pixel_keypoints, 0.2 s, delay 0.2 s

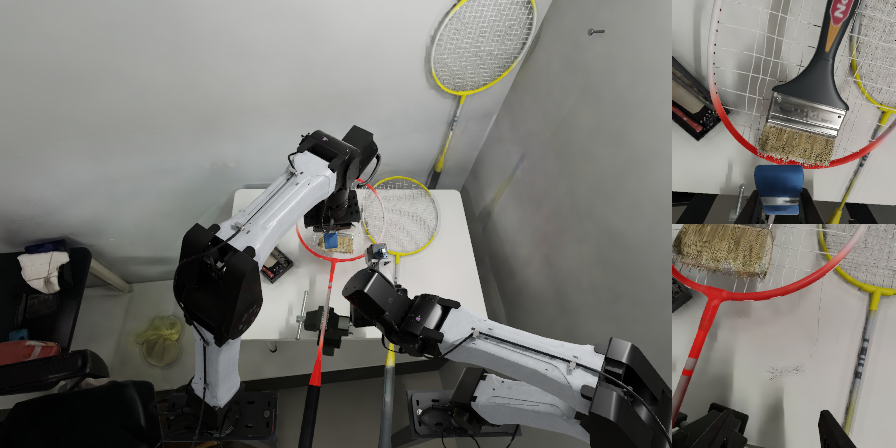R 63 143 807, -20 -9 98, 98 -4 20, 54. L -13 6 809, -4 42 91, 99 -10 9, 26. Camera 859, 3 -53 -85

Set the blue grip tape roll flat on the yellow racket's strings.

R515649505483574471524567463 L496462500503503500485506500
